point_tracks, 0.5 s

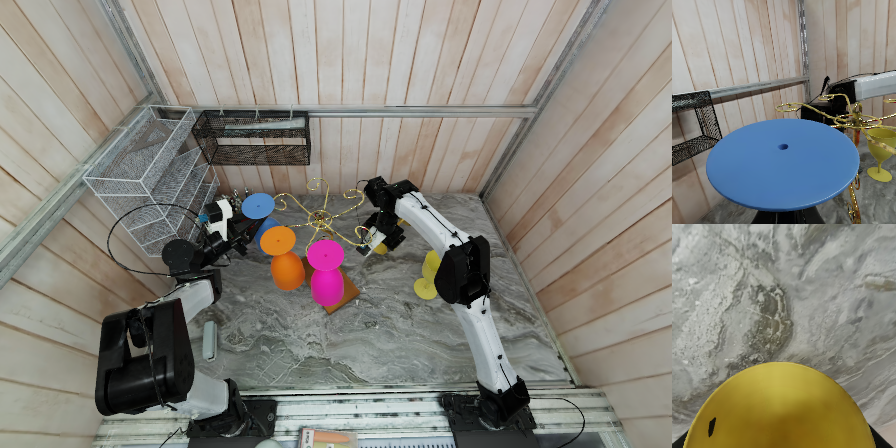R 145 56 879, -3 55 84, -72 -59 36, 81. L -181 -20 644, 80 -56 20, 59 69 -42, 11. Camera 801, 0 -63 -77
0: (387.0, 220.9, 0.778)
1: (392.3, 250.8, 0.860)
2: (368.5, 231.9, 0.897)
10: (216.5, 244.4, 0.619)
11: (264.0, 220.1, 0.637)
12: (257.9, 211.4, 0.650)

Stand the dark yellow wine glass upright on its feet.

0: (389.3, 219.0, 0.768)
1: (393.6, 249.0, 0.851)
2: (370.8, 230.8, 0.886)
10: (216.4, 244.5, 0.619)
11: (263.4, 219.3, 0.638)
12: (258.4, 212.1, 0.649)
